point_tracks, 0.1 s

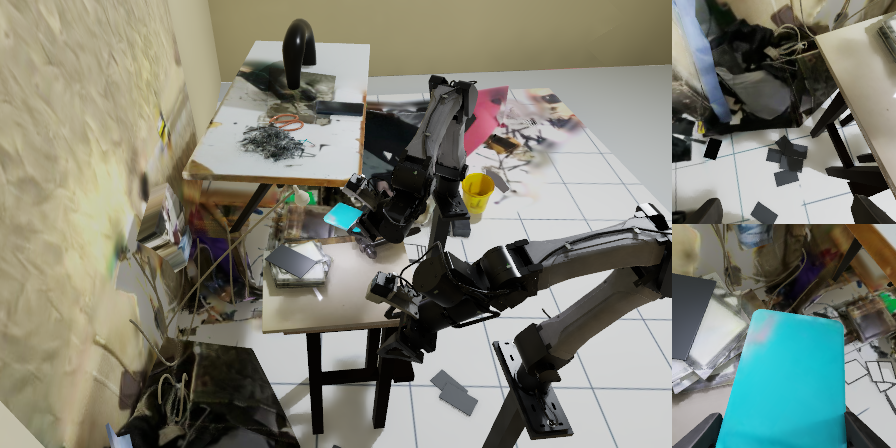R 54 -8 1162, -64 20 74, 46 -67 59, 72. L 93 194 851, -67 43 60, 24 -64 73, 79. Camera 882, 0 -75 -66
0: (393.8, 209.6, 1.074)
1: (349.6, 233.4, 1.135)
2: (365.8, 208.6, 1.189)
10: (441.6, 310.5, 0.779)
11: (391.9, 310.7, 0.887)
12: (382.9, 355.2, 0.815)

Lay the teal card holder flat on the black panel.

0: (382.4, 234.6, 1.044)
1: (337.2, 254.3, 1.105)
2: (350.4, 233.0, 1.150)
10: (448.0, 309.3, 0.778)
11: (399.3, 307.8, 0.889)
12: (388.3, 352.4, 0.817)
